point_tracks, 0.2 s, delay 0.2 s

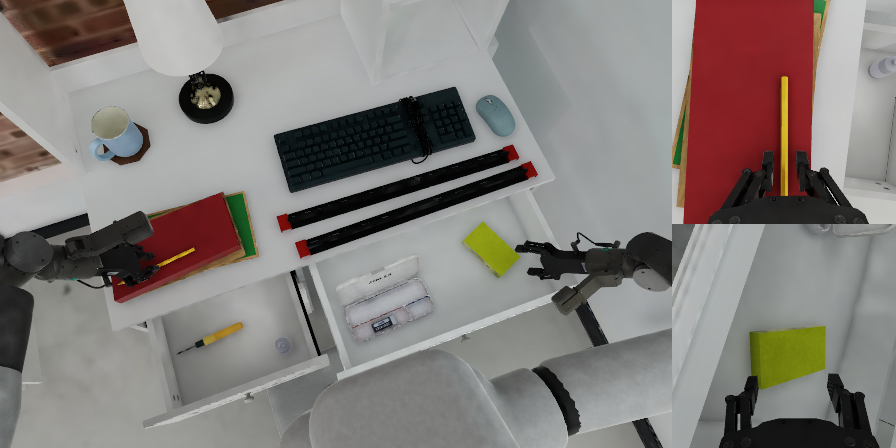R 430 82 1112, -63 2 78, -54 -73 -42, 66. L -364 77 973, 42 8 90, 45 85 -28, 21. Camera 1028, 0 -31 -95
0: (581.0, 262.7, 1.019)
1: (534.0, 273.5, 1.130)
2: (519.8, 246.7, 1.094)
10: (98.9, 262.4, 0.864)
11: (154.5, 272.0, 0.967)
12: (147.5, 253.9, 0.978)

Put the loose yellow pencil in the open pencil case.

0: (581.0, 262.9, 1.019)
1: (533.9, 273.6, 1.130)
2: (519.7, 246.9, 1.094)
10: (99.5, 263.5, 0.867)
11: (154.8, 273.2, 0.969)
12: (148.0, 255.7, 0.981)
